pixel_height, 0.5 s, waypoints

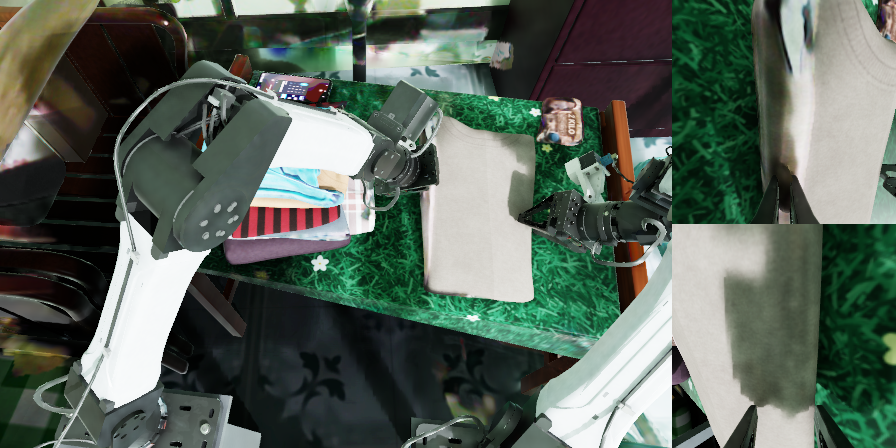R 295 644 351, -55 73 40, 76 64 -13, 43. L 119 619 428, 49 81 32, 87 -47 -15, 9. Camera 686, -5 87 49, 100 5 0

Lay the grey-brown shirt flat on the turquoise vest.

R535222045502500498501 L423180066499500500491
